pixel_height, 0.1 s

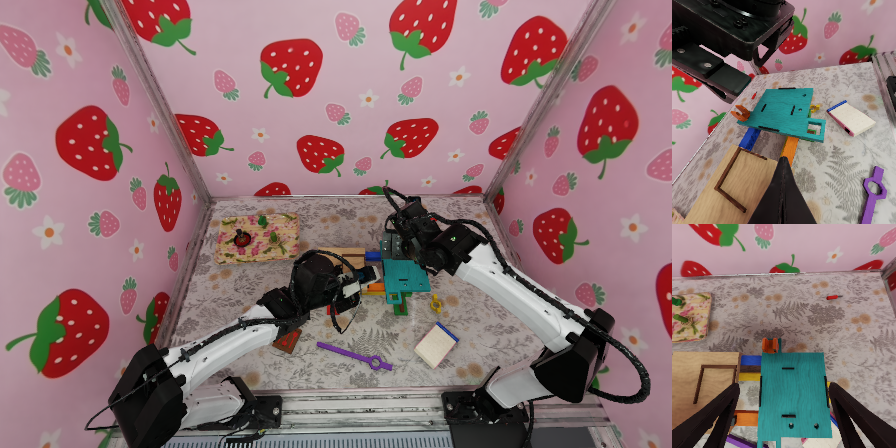R 179 633 449, -2 76 65, 100 3 0, 93. L 73 668 353, 80 42 43, 32 30 -90, 0. Camera 893, 0 78 63, 100 0 0

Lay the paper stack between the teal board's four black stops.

R415250268493503501501 L365283224
